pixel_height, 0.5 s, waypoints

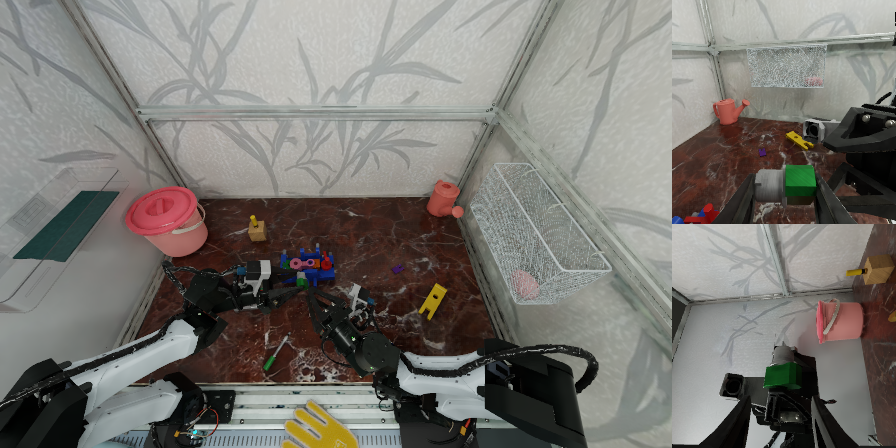R -54 560 245, -66 -17 73, -21 98 4, 45. L -92 550 278, 97 -5 23, 24 3 -97, 37. Camera 797, 0 77 64, 100 0 0

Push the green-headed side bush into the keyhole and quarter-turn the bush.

R316300241491499519501 L296280257503501497490
